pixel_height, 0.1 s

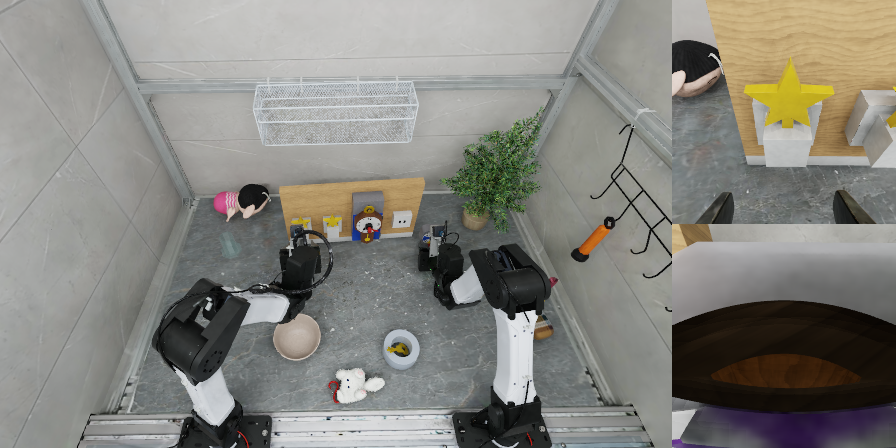R 277 866 640, -7 35 93, 100 1 8, 42. L -108 757 563, -8 31 95, 100 0 8, 59. Camera 879, -1 76 65, 100 1 0

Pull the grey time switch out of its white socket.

R427246012500500500489 L301246122500500500501
